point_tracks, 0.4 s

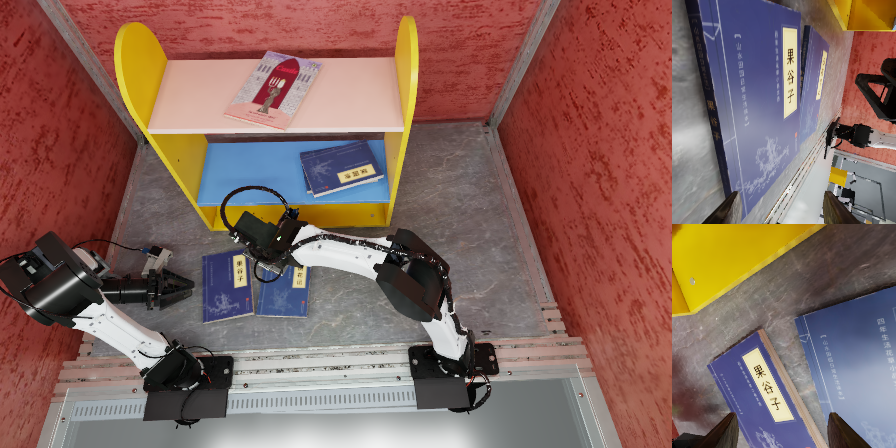R -177 73 901, -35 13 93, 82 52 24, 53. L -363 160 900, 89 4 46, 41 -53 -74, 49. Camera 919, -2 -49 -87
0: (273.4, 251.1, 0.789)
1: (251.1, 246.5, 0.892)
2: (276.7, 261.2, 0.909)
10: (132.3, 291.0, 0.845)
11: (189.6, 283.4, 0.874)
12: (186.6, 294.5, 0.925)

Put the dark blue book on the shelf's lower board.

0: (244.9, 260.0, 0.814)
1: (224.9, 272.5, 0.908)
2: (255.3, 280.0, 0.924)
10: (132.3, 291.0, 0.845)
11: (189.6, 283.5, 0.874)
12: (186.7, 294.4, 0.925)
